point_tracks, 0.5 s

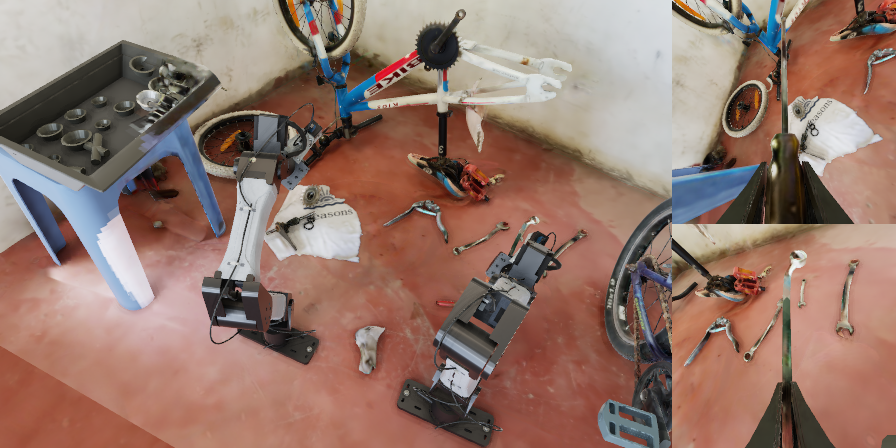R 424 100 1096, 24 -20 95, 84 54 -10, 9. L -103 -142 1032, 14 -18 98, 75 67 2, 33. Camera 983, -1 -69 -72
0: (514.6, 280.0, 0.982)
1: (502.4, 261.2, 1.098)
2: (512.8, 267.6, 1.095)
10: (278.2, 165.4, 0.915)
11: (300.2, 170.5, 1.032)
12: (283.2, 155.4, 1.031)

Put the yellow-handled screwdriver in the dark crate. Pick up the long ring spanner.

0: (505.6, 270.7, 0.970)
1: (495.2, 247.3, 1.080)
2: (502.2, 251.5, 1.080)
10: (260.3, 149.8, 0.841)
11: (274.2, 143.6, 0.957)
12: (267.2, 137.1, 0.953)
